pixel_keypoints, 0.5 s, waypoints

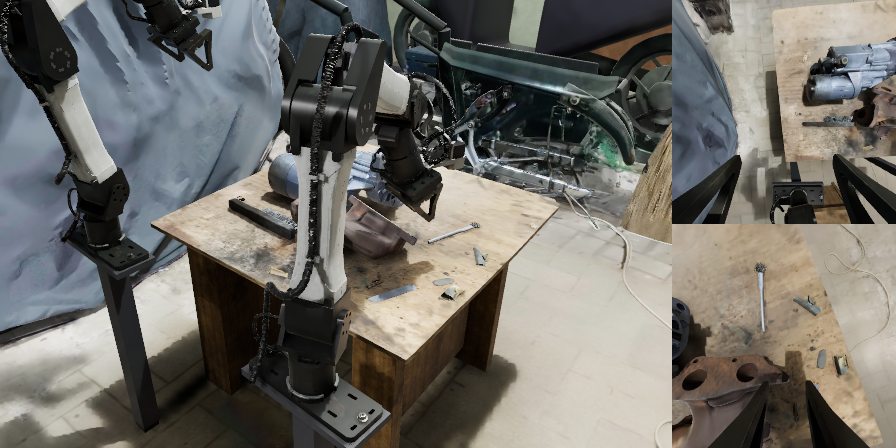R 156 -25 1038, 36 69 63, 49 43 -76, 37. L -291 -335 1172, 31 60 74, 73 35 -59, 94. Camera 602, 0 -87 -49

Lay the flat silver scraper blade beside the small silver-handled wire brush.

R530453424539524430558549421 L328179500
